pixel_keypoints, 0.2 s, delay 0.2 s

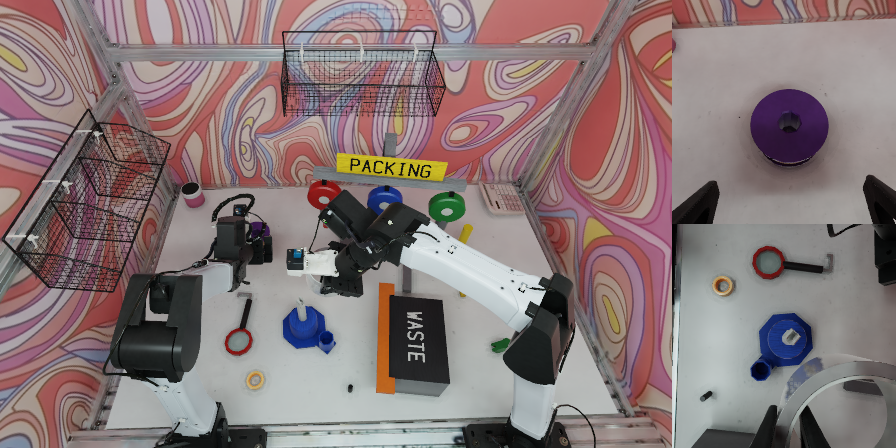R -23 125 738, -49 53 70, -4 -81 58, 16. L -228 50 972, -1 -21 98, 100 -1 1, 95. Camera 872, 0 -63 -78

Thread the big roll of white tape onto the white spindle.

R521553499489601505490587493 L403546499437525499391525498
